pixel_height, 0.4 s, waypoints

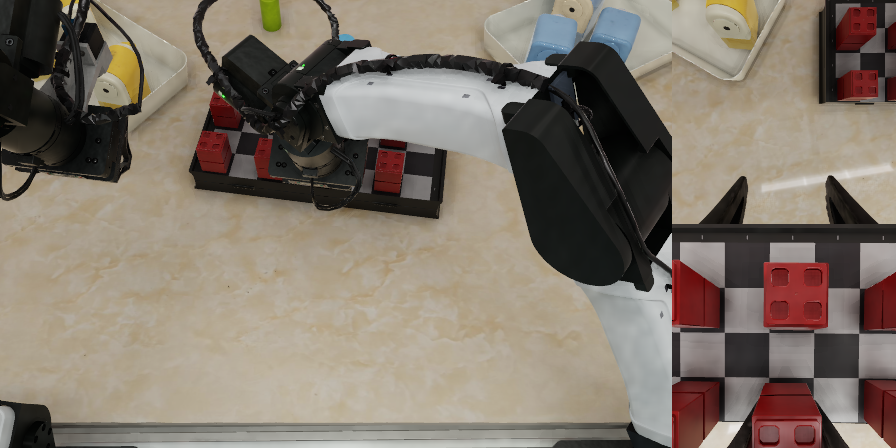R -21 653 477, 6 90 42, 99 0 -15, 31. L -259 566 431, 7 90 42, 99 -1 -15, 56. Camera 713, -1 85 52, 100 1 0

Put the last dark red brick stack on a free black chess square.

R329171056499500498495 L098156147500499501499
